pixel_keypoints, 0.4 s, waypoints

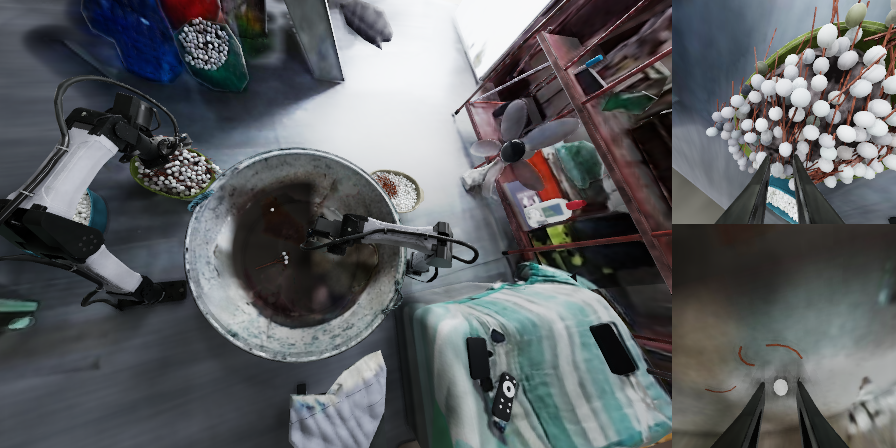R -6 83 776, -20 29 93, 19 -93 33, 28. L -588 -222 665, -37 -4 93, 45 87 22, 22. Camera 850, 19 -26 -95

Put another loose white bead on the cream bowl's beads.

R504521507497536511499527501 L307384501331412502322391499
